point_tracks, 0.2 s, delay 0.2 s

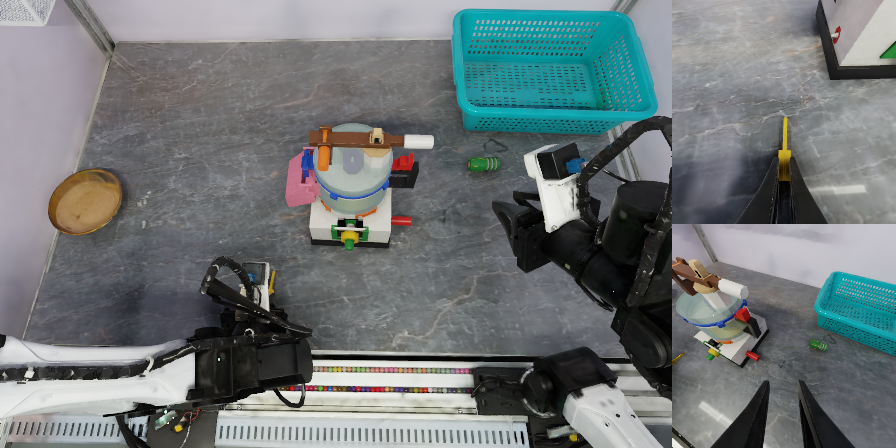R 237 -28 529, -33 -50 80, 91 -39 13, 29. L -120 133 682, 8 -39 92, 100 7 -6, 11. Camera 693, -3 -38 -92
0: (584.9, 253.3, 0.433)
1: (495.2, 210.7, 0.526)
2: (525.9, 196.8, 0.532)
10: (247.7, 346.9, 0.572)
11: (276.4, 301.0, 0.681)
12: (258.8, 299.5, 0.683)

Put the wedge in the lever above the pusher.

0: (584.9, 253.3, 0.433)
1: (495.3, 210.7, 0.526)
2: (525.8, 196.8, 0.533)
10: (242.7, 345.0, 0.545)
11: (270.1, 297.3, 0.654)
12: (258.4, 296.3, 0.656)
